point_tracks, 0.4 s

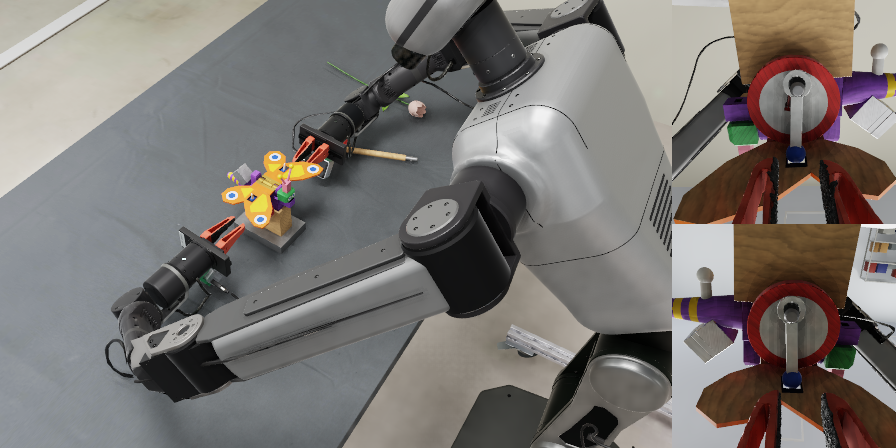R -69 -122 1291, -54 62 -56, 84 46 -30, 18. L -184 1 1181, 58 -61 54, -81 -49 32, 18. Camera 983, 0 -67 -74
0: (334.4, 129.3, 1.359)
1: (293.3, 157.9, 1.297)
2: (309.3, 166.3, 1.285)
10: (187.5, 267.3, 1.116)
11: (226.3, 219.6, 1.187)
12: (242.3, 229.9, 1.175)

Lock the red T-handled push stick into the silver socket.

0: (339.4, 117.8, 1.360)
1: (300.4, 147.2, 1.296)
2: (317.4, 155.9, 1.287)
10: (187.5, 267.3, 1.116)
11: (226.1, 219.5, 1.187)
12: (242.5, 230.0, 1.175)
